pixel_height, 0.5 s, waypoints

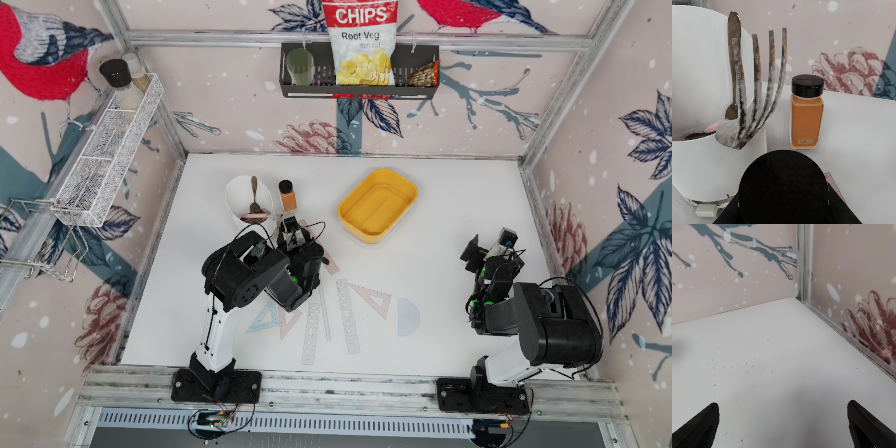R 402 863 508, 37 23 90, 92 7 -39, 89. L -135 890 576, -33 14 93, 94 1 33, 41. Camera 969, -1 83 55, 100 1 0

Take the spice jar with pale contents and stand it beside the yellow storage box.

R480245113499472498500 L302229120500516500459
